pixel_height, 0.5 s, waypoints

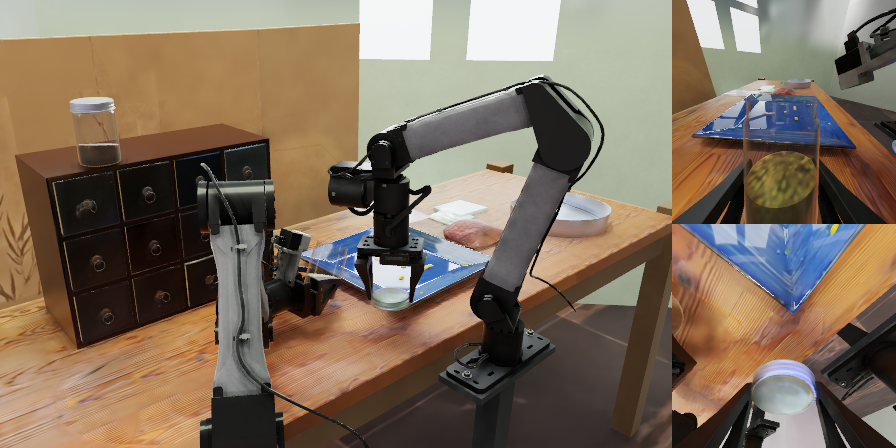R 92 468 871, 2 100 -7, 98 -4 -20, 65. L -25 491 968, 71 2 71, 71 -2 -71, 63. Camera 559, 0 37 93, 100 0 0

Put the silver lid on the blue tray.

R386331013508523501459 L322278068500500500460
